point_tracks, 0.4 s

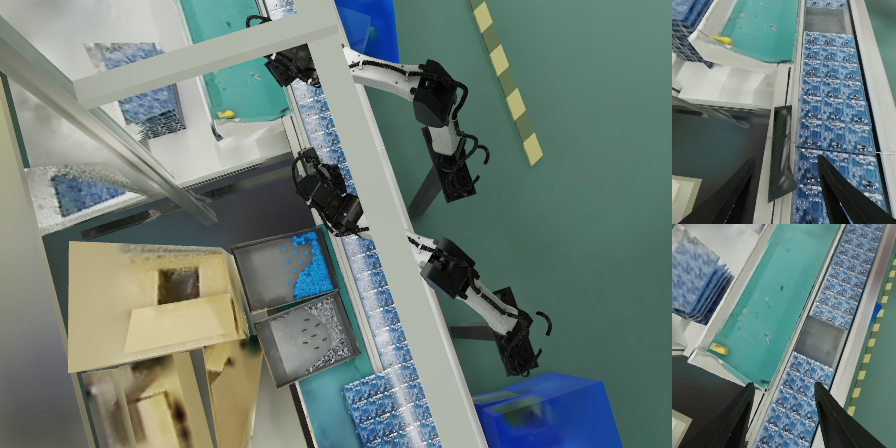R -127 -394 1607, -37 -31 88, 75 -66 8, 61. L -53 -126 1677, -29 -53 80, 91 -41 5, 63. Camera 1706, 0 -16 -99
0: (298.8, 63.9, 1.502)
1: (269.9, 69.8, 1.604)
2: (295.5, 47.9, 1.611)
10: (328.2, 197.4, 1.581)
11: (330.1, 166.5, 1.679)
12: (299.6, 180.1, 1.675)

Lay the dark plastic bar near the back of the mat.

0: (298.8, 63.9, 1.502)
1: (269.8, 69.8, 1.604)
2: (295.6, 47.8, 1.611)
10: (327.8, 199.5, 1.621)
11: (329.8, 169.9, 1.720)
12: (299.9, 183.6, 1.715)
